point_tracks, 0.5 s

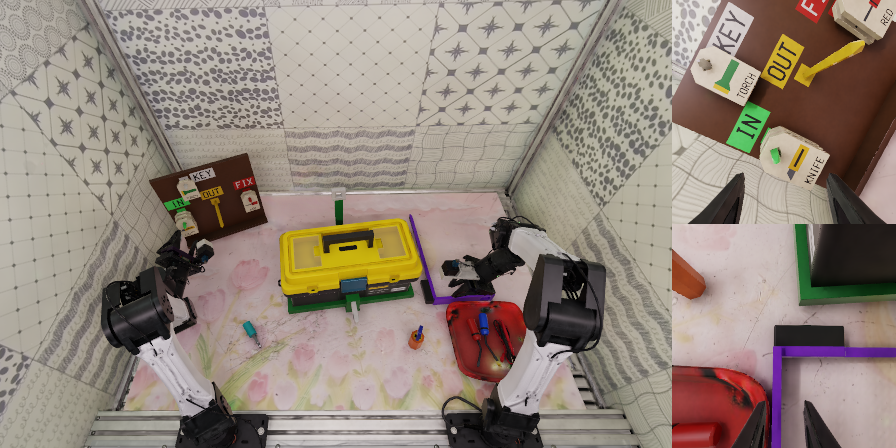R 325 178 911, -52 58 63, -8 -77 64, 28. L -424 45 947, -3 -81 59, 50 50 71, 60. Camera 895, -2 -62 -78
0: (491.0, 267.5, 0.835)
1: (458.0, 297.3, 0.895)
2: (452.5, 281.5, 0.926)
10: (175.7, 278.1, 0.876)
11: (197.6, 246.3, 0.975)
12: (174.4, 233.1, 0.919)

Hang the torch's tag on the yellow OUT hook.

0: (491.0, 267.4, 0.836)
1: (457.9, 297.2, 0.896)
2: (452.5, 281.6, 0.926)
10: (182.0, 269.3, 0.856)
11: (199.5, 234.2, 0.947)
12: (169.1, 228.5, 0.901)
